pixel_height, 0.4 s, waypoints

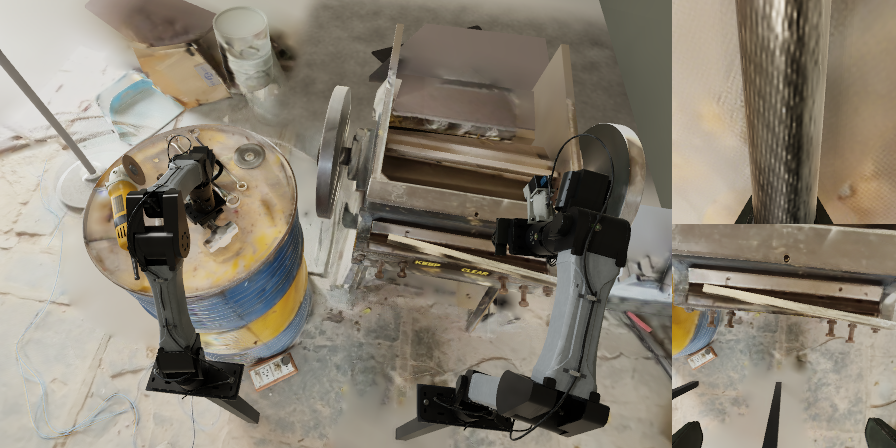R 378 681 384, 3 89 46, 100 0 -7, 92. L -343 969 593, -12 99 -3, 69 10 72, 27. Camera 988, 2 85 52, 100 -2 0

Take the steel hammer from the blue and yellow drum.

R519240306 L204205076510500500473
